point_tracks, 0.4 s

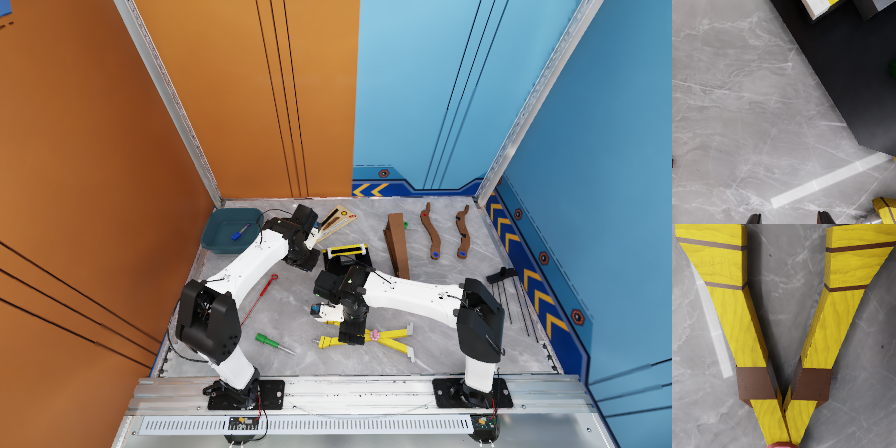R 49 291 788, 2 64 76, 14 -76 64, 93. L -93 125 857, 12 44 89, 91 32 -28, 26. Camera 876, -1 -64 -76
0: (354.5, 308.5, 0.696)
1: (351.3, 346.4, 0.752)
2: (355.2, 306.9, 0.824)
10: (296.8, 250.7, 0.751)
11: (312.8, 267.0, 0.851)
12: (299.8, 261.7, 0.864)

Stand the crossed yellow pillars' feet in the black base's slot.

0: (353.3, 312.5, 0.719)
1: (349.6, 348.7, 0.776)
2: (353.5, 310.0, 0.847)
10: (296.8, 250.7, 0.750)
11: (312.8, 266.9, 0.851)
12: (299.9, 261.7, 0.864)
